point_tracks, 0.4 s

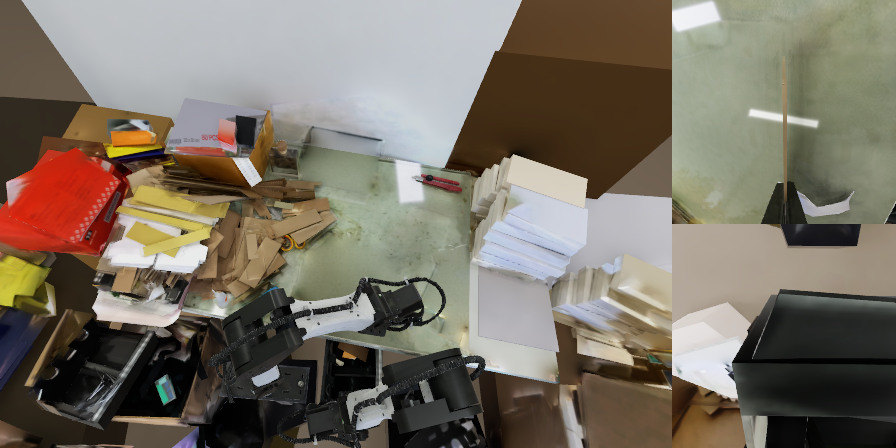R 38 491 930, 0 49 87, 2 -87 49, 17. L 93 224 943, 5 18 98, -14 97 -17, 1. Camera 979, 1 -49 -87
0: (352.7, 414.8, 0.826)
1: (351.0, 425.0, 0.921)
2: (351.0, 408.6, 0.940)
10: (374.6, 313.6, 0.825)
11: (371.5, 315.0, 0.941)
12: (372.6, 306.6, 0.945)

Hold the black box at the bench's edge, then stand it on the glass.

0: (352.6, 422.2, 0.819)
1: (350.9, 427.8, 0.918)
2: (350.9, 418.7, 0.928)
10: (374.0, 321.6, 0.817)
11: (369.0, 321.5, 0.934)
12: (369.8, 313.5, 0.937)
